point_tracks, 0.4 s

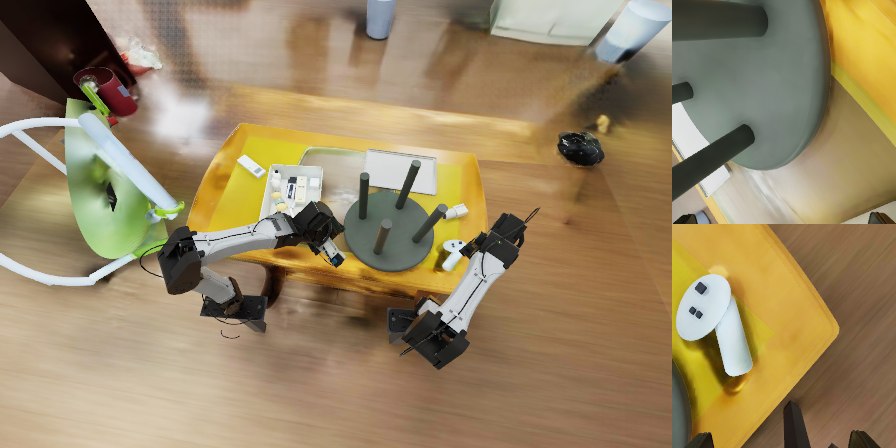R 429 111 858, 34 25 91, 55 73 -41, 64. L -6 40 943, 53 10 84, -68 64 35, 79. Camera 1433, 2 -48 -88
0: (485.4, 255.1, 0.749)
1: (469.9, 250.3, 0.875)
2: (491.1, 272.4, 0.841)
10: (312.2, 233.4, 0.842)
11: (324.0, 245.4, 0.960)
12: (344.6, 226.4, 0.926)

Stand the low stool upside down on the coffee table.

0: (485.4, 255.1, 0.749)
1: (469.8, 250.2, 0.875)
2: (491.3, 272.5, 0.840)
10: (311.4, 235.3, 0.850)
11: (322.0, 247.8, 0.969)
12: (342.9, 229.1, 0.937)
